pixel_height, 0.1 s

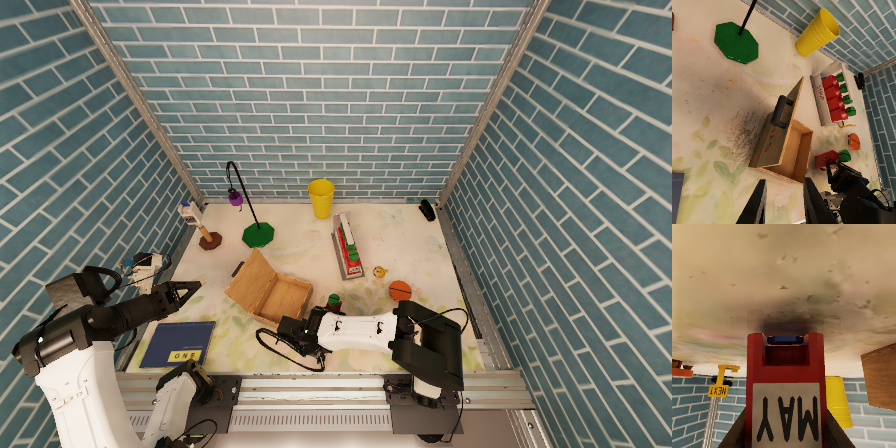R -5 738 256, 19 73 66, -96 2 26, 46. L -345 531 241, 42 57 71, 81 -58 -1, 26. Camera 801, 1 77 64, 100 -1 0

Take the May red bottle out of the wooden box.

R332314060501499500497 L193288270500500500500
